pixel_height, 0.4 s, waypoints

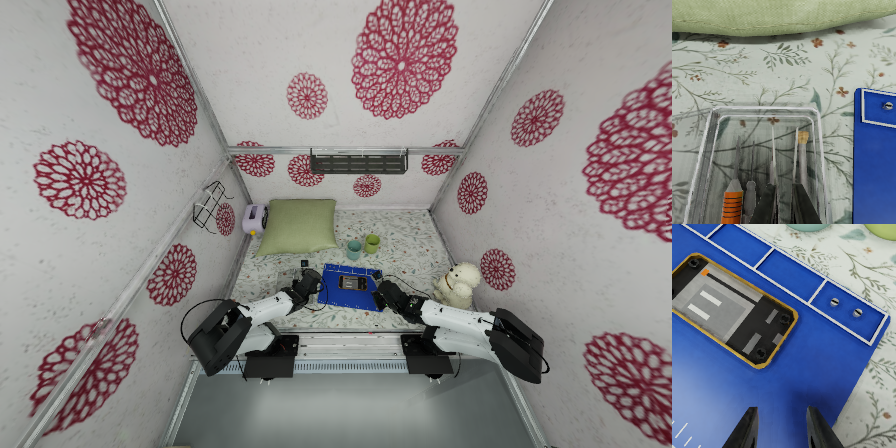R 187 838 329, -31 75 59, 88 -1 47, 32. L -129 836 387, -3 69 72, 100 1 4, 14. Camera 887, 1 75 66, 100 -1 0

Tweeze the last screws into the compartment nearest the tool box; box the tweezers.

R376292049500500500499 L307280037499499500501
